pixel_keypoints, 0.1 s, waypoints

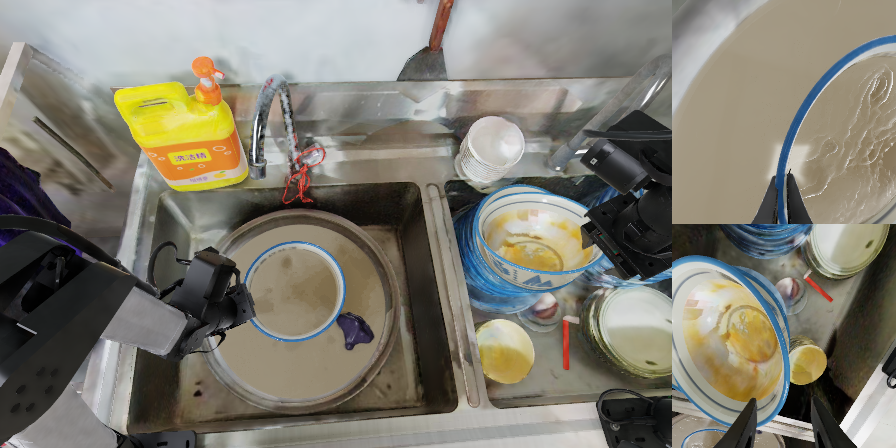R 377 46 546, 13 41 90, 43 80 -43, 37. L -174 156 743, 24 8 97, 89 -41 -19, 4. Camera 846, 4 -41 -91

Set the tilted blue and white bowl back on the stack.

R812501521749531515774574521 L377639499415626499408631498
